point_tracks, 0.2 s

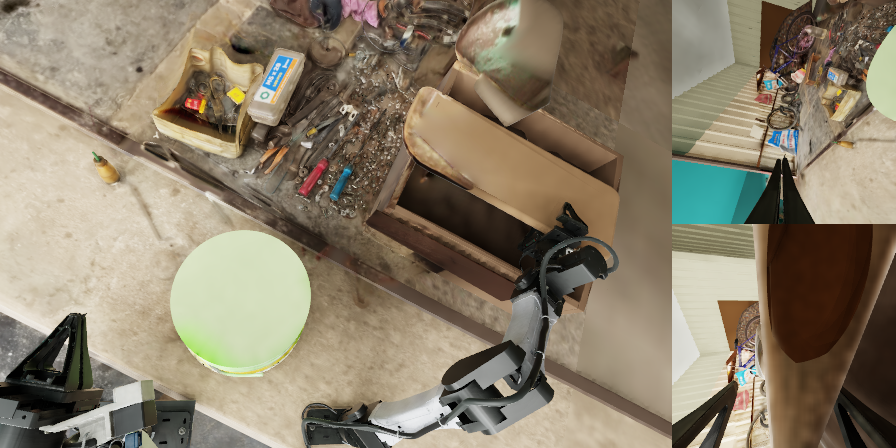R 497 -11 861, 37 -70 60, -29 53 80, 91. L -286 111 406, 16 -92 36, 0 36 93, 0. Camera 908, 22 -32 -92
0: (550.3, 258.6, 0.789)
1: (570.7, 205.3, 0.817)
2: (534.3, 231.4, 0.905)
10: (22.5, 452.1, 0.363)
11: (78.8, 327.4, 0.416)
12: (66.8, 325.4, 0.397)

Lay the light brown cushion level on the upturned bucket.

0: (549.9, 262.7, 0.780)
1: (575.7, 207.3, 0.792)
2: (536.5, 229.0, 0.889)
10: (22.7, 452.2, 0.363)
11: (78.8, 327.4, 0.416)
12: (66.8, 325.4, 0.397)
